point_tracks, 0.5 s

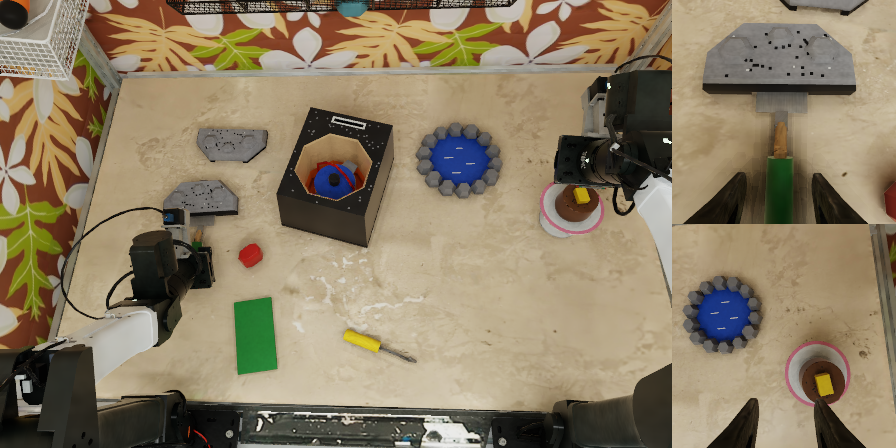R 366 -95 741, 10 -11 99, 99 8 -9, 42. L -268 55 912, 1 -34 94, 100 -5 -3, 52. Camera 866, -5 -40 -91
0: (608.9, 161.2, 0.623)
1: (552.5, 161.2, 0.744)
2: (593.9, 164.1, 0.739)
10: (173.8, 281.3, 0.799)
11: (213.5, 251.9, 0.911)
12: (176.0, 253.8, 0.914)

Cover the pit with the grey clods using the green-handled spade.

0: (609.1, 161.2, 0.623)
1: (552.5, 161.2, 0.744)
2: (594.1, 164.1, 0.738)
10: (174.3, 277.0, 0.803)
11: (214.2, 249.5, 0.916)
12: (176.9, 251.5, 0.919)
